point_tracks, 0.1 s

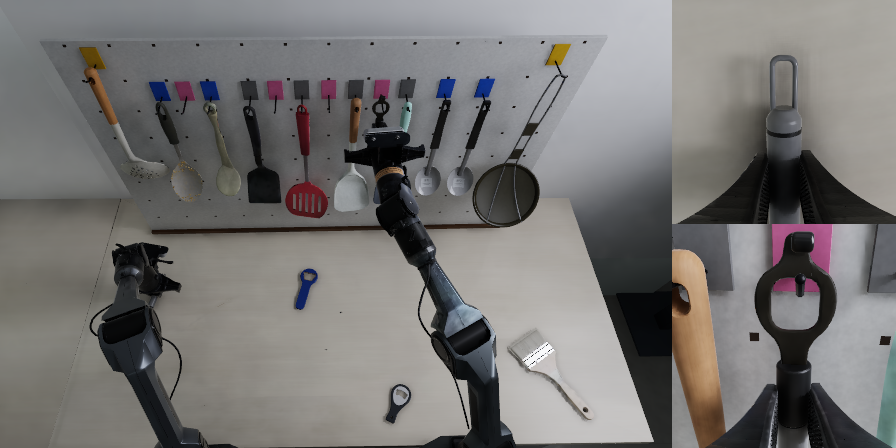R 92 -200 990, -10 -80 60, 100 -7 7, 16. L -487 183 1260, -7 48 88, 98 17 -1, 16. Camera 1181, 1 -54 -84
0: (388.5, 171.0, 0.918)
1: (370.7, 130.4, 0.989)
2: (387.7, 129.4, 0.991)
10: (143.1, 274.5, 1.155)
11: (162.5, 292.6, 1.260)
12: (149.4, 290.3, 1.260)

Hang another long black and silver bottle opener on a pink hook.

0: (389.0, 171.3, 0.918)
1: (366.6, 130.9, 0.987)
2: (392.7, 129.3, 0.991)
10: (142.7, 273.6, 1.152)
11: (159.2, 291.4, 1.257)
12: (151.9, 290.1, 1.257)
